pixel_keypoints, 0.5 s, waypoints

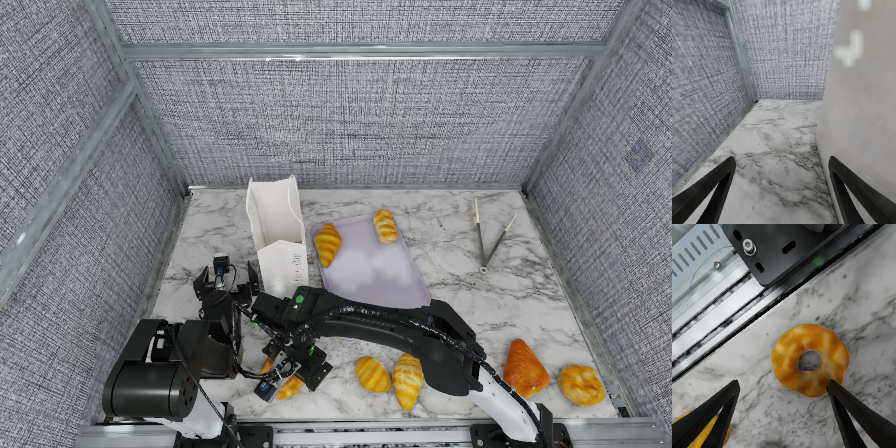R -91 328 787, -17 78 60, -82 -45 36, 92. L -261 108 873, -20 -67 71, 98 -10 18, 93. Camera 880, 0 -63 -78

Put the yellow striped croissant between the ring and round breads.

R535606555516685530505616573 L393628500417562500369571500
